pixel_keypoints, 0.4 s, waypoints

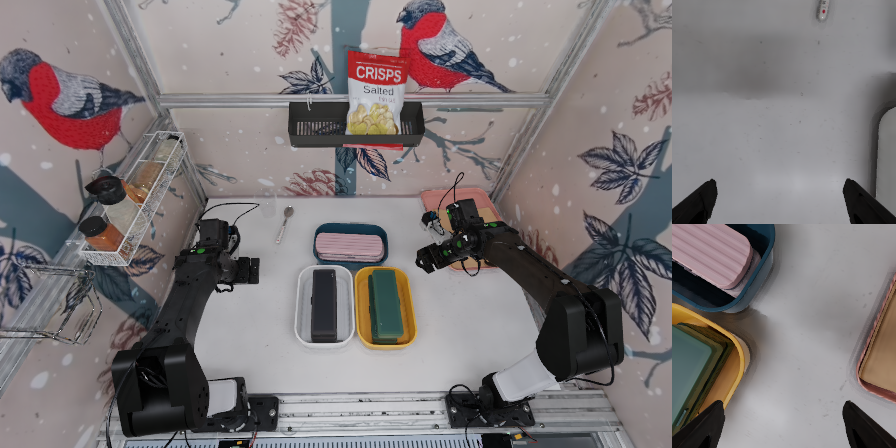R 274 95 877, -24 30 92, 89 -32 33, 88. L -266 136 834, -1 26 97, 100 -2 1, 91. Camera 882, 1 -64 -77

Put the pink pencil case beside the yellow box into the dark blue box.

R641550473600563496639557467 L388567500424574500381575500
